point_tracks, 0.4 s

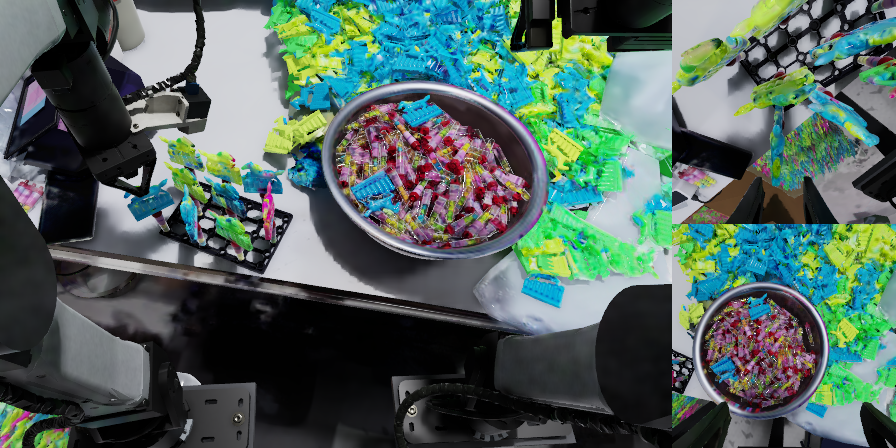R 220 -174 423, -5 2 100, 100 -2 5, 93. L -245 -54 541, -4 51 86, 59 71 -39, 30. Camera 585, 3 -51 -86
0: (668.8, -34.8, 0.304)
1: (509.8, 40.6, 0.420)
2: (625.6, 41.2, 0.426)
10: (91.7, 107.0, 0.438)
11: (143.2, 193.7, 0.532)
12: (126.2, 166.3, 0.551)

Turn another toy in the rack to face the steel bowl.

0: (668.8, -34.9, 0.304)
1: (509.7, 40.5, 0.420)
2: (625.6, 41.1, 0.426)
10: (101.9, 121.2, 0.461)
11: (149.7, 201.6, 0.554)
12: (133.4, 174.8, 0.574)
